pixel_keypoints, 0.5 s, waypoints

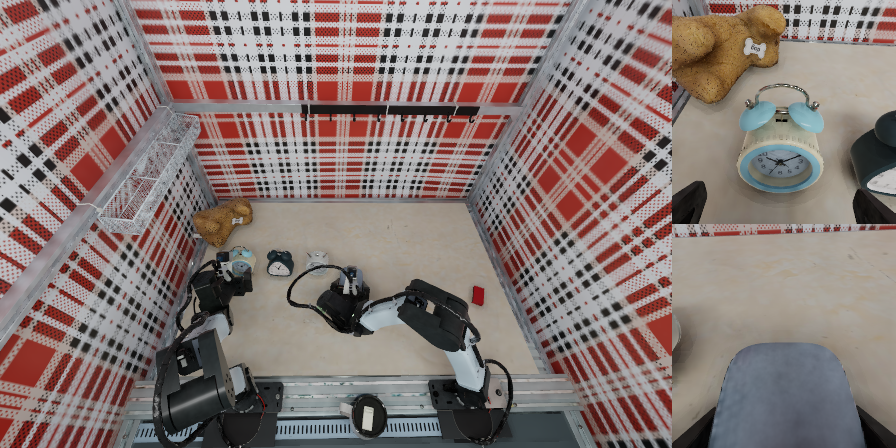R 51 205 956, 12 -43 90, 99 10 -8, 81. L -327 151 892, -2 -42 91, 100 0 2, 91. Camera 888, 2 -64 -77

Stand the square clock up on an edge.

R519599422509588442527589447 L387605500419569500382569500
